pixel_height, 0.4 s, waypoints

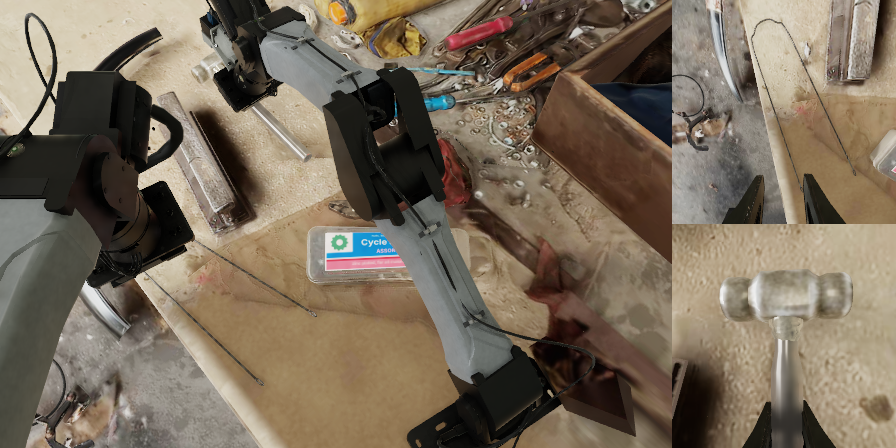R -162 663 596, -36 85 38, 74 1 67, 20. L -207 506 233, -16 96 24, 85 1 52, 29. Camera 681, 0 89 46, 100 0 0

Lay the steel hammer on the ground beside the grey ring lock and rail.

R236091024504498503480 L148250176500500500501
